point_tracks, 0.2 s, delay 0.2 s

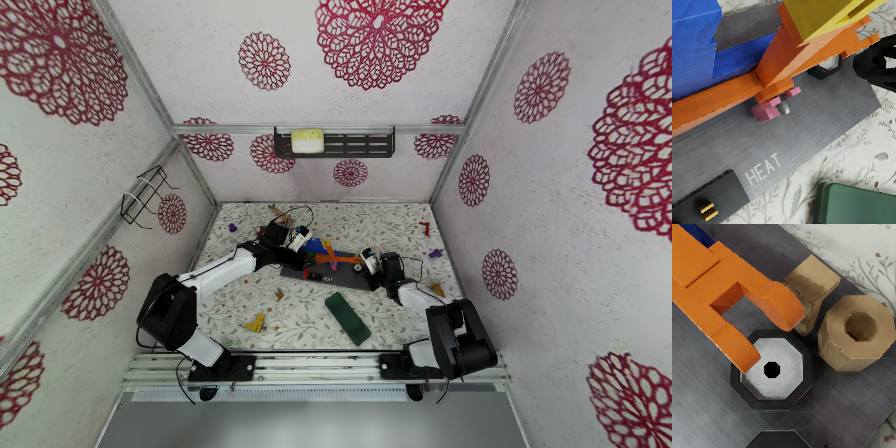R 123 194 915, -39 1 92, 83 -43 36, 30. L -94 138 849, 68 27 68, 66 17 -73, 27. Camera 887, 0 -64 -77
0: (384.6, 279.2, 0.804)
1: (361.9, 276.2, 0.906)
2: (371.7, 269.8, 0.924)
10: (283.2, 255.7, 0.768)
11: (314.3, 263.4, 0.832)
12: (306.8, 259.7, 0.867)

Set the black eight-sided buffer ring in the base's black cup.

0: (384.1, 279.3, 0.801)
1: (364.3, 274.0, 0.908)
2: (368.2, 271.4, 0.915)
10: (283.3, 255.7, 0.768)
11: (314.3, 263.4, 0.832)
12: (306.9, 259.7, 0.866)
